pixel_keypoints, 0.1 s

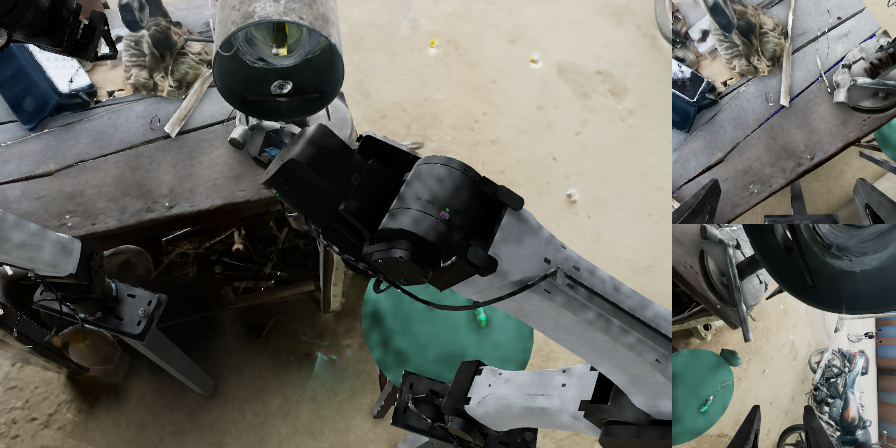R 40 -73 554, 5 -47 88, 41 -80 -45, 33. L -360 -253 691, 13 4 99, 95 27 -14, 95. Camera 785, 0 -48 -88

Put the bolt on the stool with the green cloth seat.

R500466502497404489507350483
